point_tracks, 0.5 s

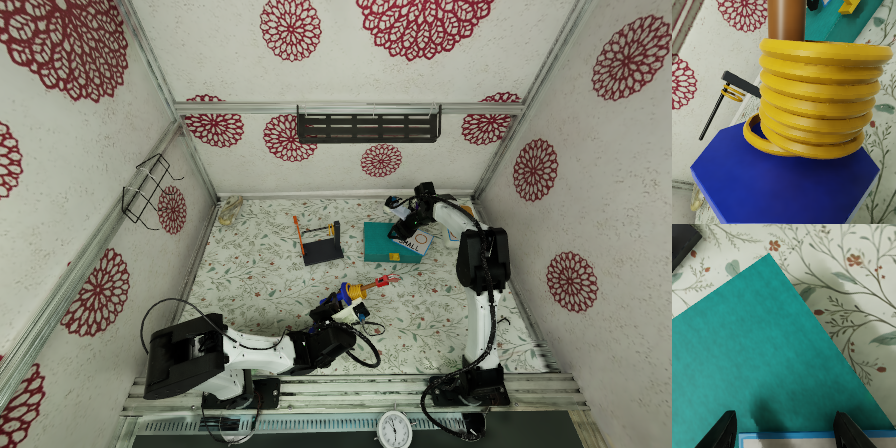R 219 23 1025, -47 34 81, 59 -56 58, 59. L -2 217 801, 19 -52 83, 53 77 36, 19. Camera 885, 0 -64 -77
0: (418.5, 218.8, 0.928)
1: (390.1, 236.6, 1.002)
2: (400.2, 224.4, 1.048)
10: (326.1, 334.9, 0.702)
11: (338.7, 303.8, 0.808)
12: (331.5, 294.8, 0.794)

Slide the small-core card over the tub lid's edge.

0: (438.3, 225.9, 0.883)
1: (404.3, 235.8, 0.966)
2: (415.0, 222.9, 1.001)
10: (326.1, 334.9, 0.702)
11: (337.0, 301.7, 0.805)
12: (333.3, 297.1, 0.798)
